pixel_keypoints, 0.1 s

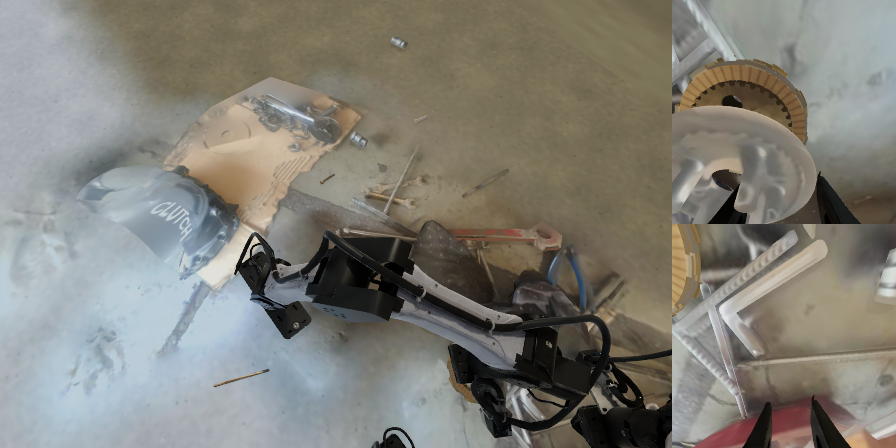R 438 350 640, -1 41 91, 99 -12 6, 26. L 251 261 690, 1 40 92, -99 13 -5, 47. Camera 812, 0 -40 -92

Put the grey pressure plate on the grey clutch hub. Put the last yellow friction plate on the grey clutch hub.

R799807500734799500760793500 L655703501618711502644704501
